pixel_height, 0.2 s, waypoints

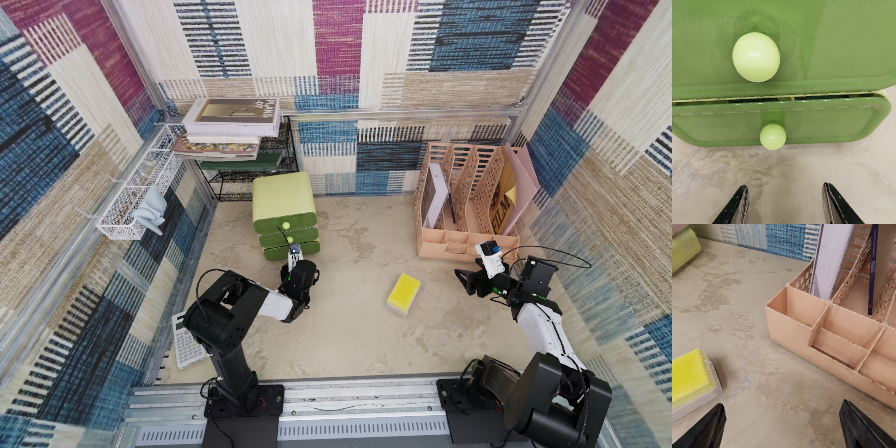R 377 732 437, -40 48 78, 89 1 45, 80. L -146 824 510, -17 45 88, 98 4 17, 49. Camera 880, -1 77 64, 100 2 0

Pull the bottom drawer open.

R469267147500500500501 L294266048501498497501
